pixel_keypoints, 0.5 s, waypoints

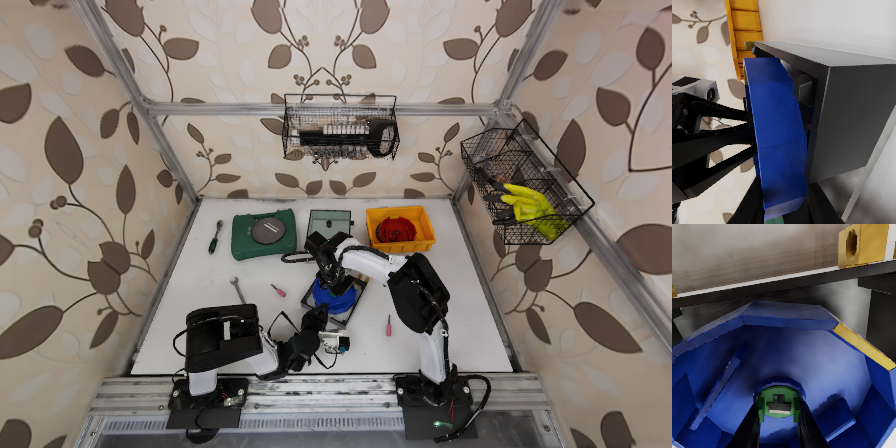R -5 213 891, -2 63 78, 78 50 -38, 28. L -37 268 859, 40 -48 78, -13 82 56, 28. Camera 885, 0 -63 -78

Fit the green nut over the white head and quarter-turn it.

R499572500495593499503605501 L470675500487635497489622503
